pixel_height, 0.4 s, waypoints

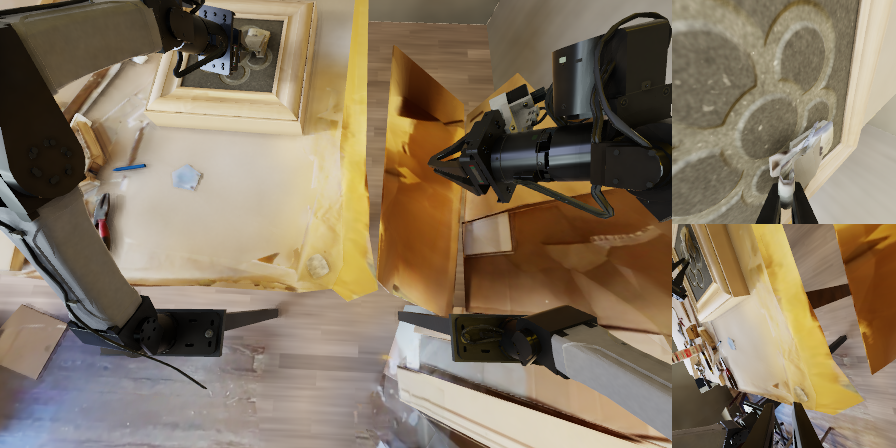R 150 384 194, -57 76 31, 65 65 -38, 15. L -200 482 508, 25 76 60, 21 -64 74, 9. Camera 564, -1 97 26, 100 1 0

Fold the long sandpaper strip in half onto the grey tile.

R441164180500500500499 L240048085498503507491
